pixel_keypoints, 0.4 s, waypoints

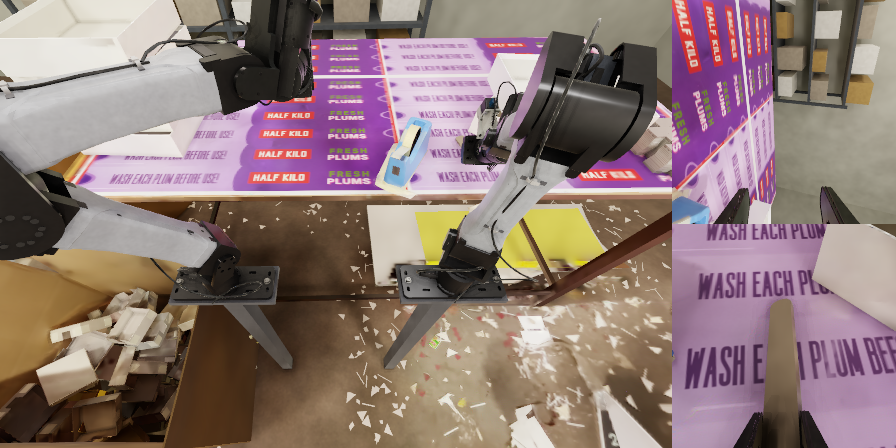R 357 -190 748, 9 -21 97, 100 3 -9, 24. L -73 -306 517, 0 -63 78, -1 -78 -63, 44. Camera 552, -1 -58 -81

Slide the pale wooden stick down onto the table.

R648405529623409524631409529 L451268500458213496462279503
